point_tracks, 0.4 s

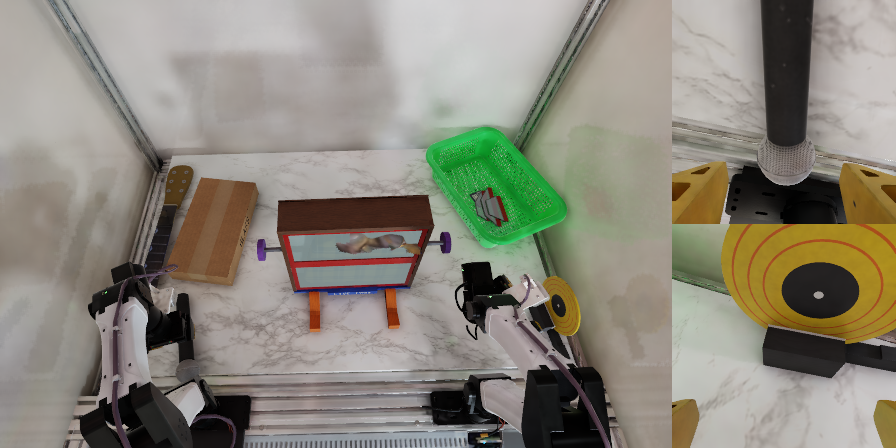R 442 198 925, 81 10 58, 32 76 -57, 90. L -368 262 881, 2 54 84, 97 -23 12, 53. Camera 986, -1 -52 -85
0: (493.2, 308.9, 0.855)
1: (509.0, 287.7, 0.956)
2: (536.2, 328.5, 0.894)
10: (150.9, 322.5, 0.780)
11: (189.6, 335.7, 0.885)
12: (156.8, 344.2, 0.876)

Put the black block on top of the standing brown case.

0: (495.2, 309.4, 0.871)
1: (517.3, 288.9, 0.962)
2: (538.3, 333.5, 0.902)
10: (150.3, 321.6, 0.778)
11: (189.4, 333.8, 0.885)
12: (156.1, 342.8, 0.875)
